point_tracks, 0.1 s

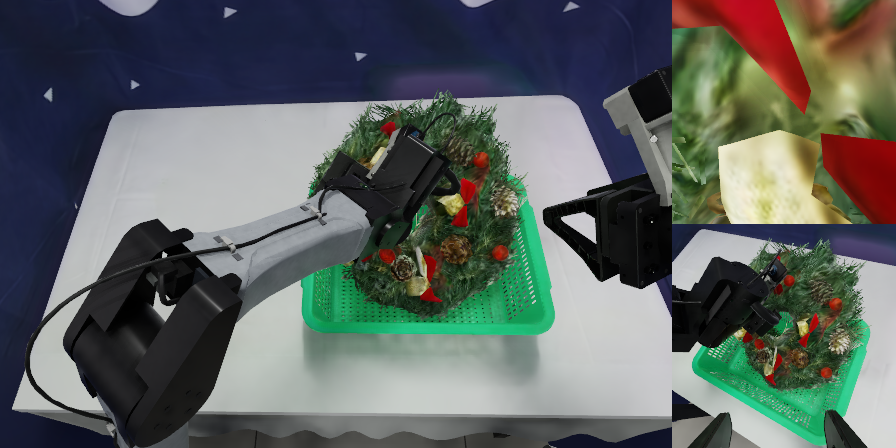R 219 -14 410, -39 -19 90, 89 -31 32, 55. L 39 -58 704, -11 -31 94, 84 48 26, 92. Camera 701, -3 -52 -85
0: (736.3, 236.9, 0.302)
1: (547.8, 221.1, 0.398)
2: (607.8, 196.4, 0.422)
10: (376.2, 207.7, 0.591)
11: (390.1, 204.2, 0.719)
12: (330.4, 168.1, 0.690)

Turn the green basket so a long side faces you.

0: (736.3, 236.9, 0.302)
1: (547.5, 221.1, 0.397)
2: (607.6, 196.3, 0.422)
10: (378.5, 202.5, 0.584)
11: (389.7, 196.2, 0.713)
12: (329.2, 161.0, 0.679)
